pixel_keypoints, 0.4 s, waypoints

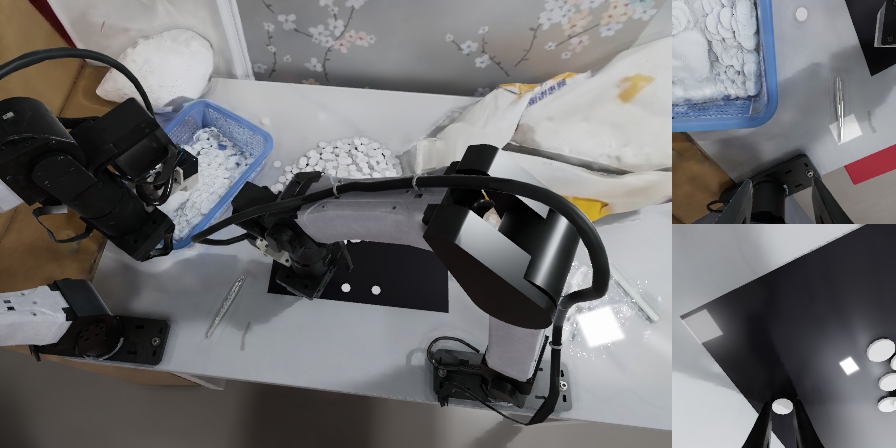R -35 95 722, 3 45 89, 49 -78 38, 14. L -257 23 617, 6 38 92, 80 53 -27, 40. Camera 704, -1 -44 -90

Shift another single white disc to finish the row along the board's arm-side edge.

R473540491471602488486564497 L274471500335542499305507501
